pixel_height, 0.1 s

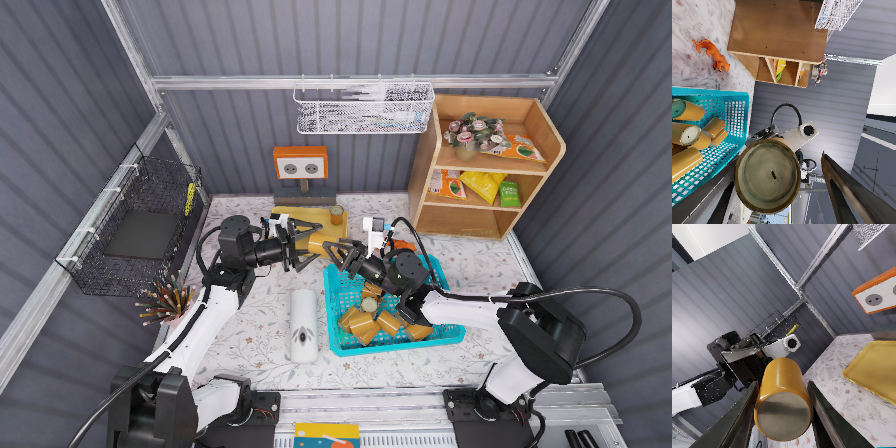R -18 579 416, -85 -22 49, 24 66 71, 49. L -52 573 422, 92 11 37, 5 -99 16, 78. Camera 873, -1 77 63, 100 1 0

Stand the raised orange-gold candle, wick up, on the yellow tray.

R331241307503500503457 L317239304502500500501
